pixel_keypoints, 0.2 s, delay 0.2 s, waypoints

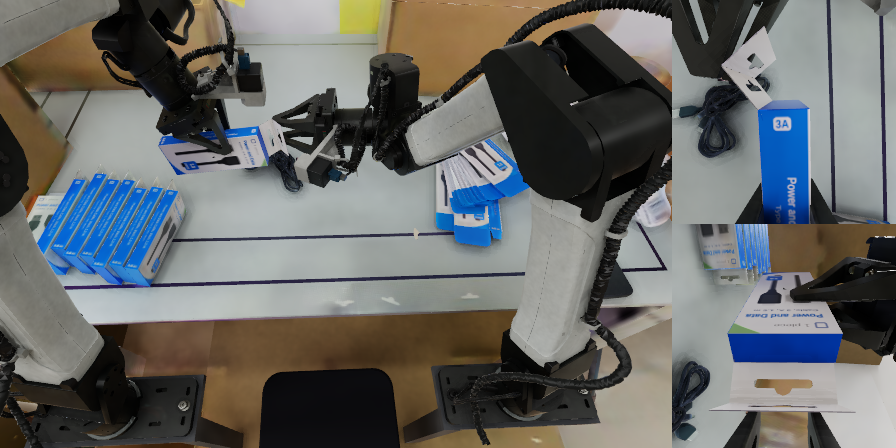R -85 -151 587, -99 -2 14, -11 -59 -80, 31. L -168 -124 557, 40 52 75, 4 81 -58, 22. Camera 554, 2 -55 -83

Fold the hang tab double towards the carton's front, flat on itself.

R526366482452385479446351484 L331280499388391503391366497
